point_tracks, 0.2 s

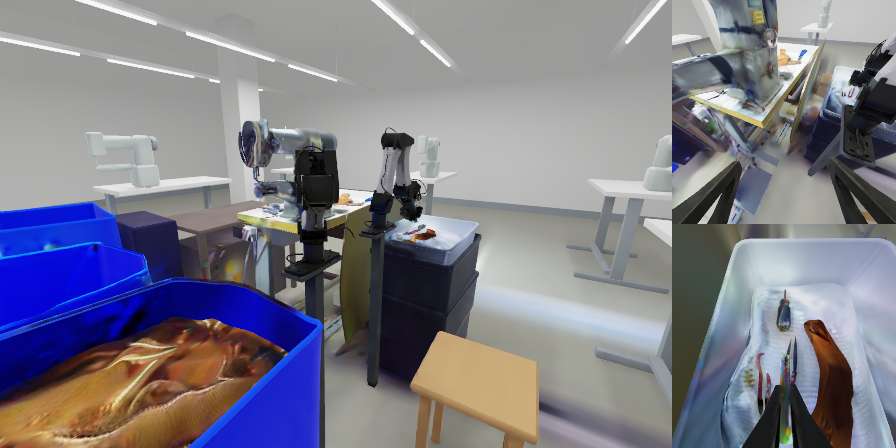R 414 -20 1576, 40 54 74, 82 15 -55, 11. L -66 -112 1136, 13 13 98, 99 4 -13, 91. Camera 369, 0 -97 -26
0: (409.7, 207.1, 1.487)
1: (411.7, 219.8, 1.585)
2: (417.4, 220.7, 1.568)
10: (312.1, 186.5, 1.018)
11: (333.1, 195.0, 1.129)
12: (304.3, 194.3, 1.144)

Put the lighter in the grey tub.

0: (412.7, 211.1, 1.491)
1: (417.2, 222.4, 1.586)
2: (420.8, 223.0, 1.574)
10: (312.1, 186.5, 1.018)
11: (333.2, 194.9, 1.129)
12: (304.2, 194.3, 1.144)
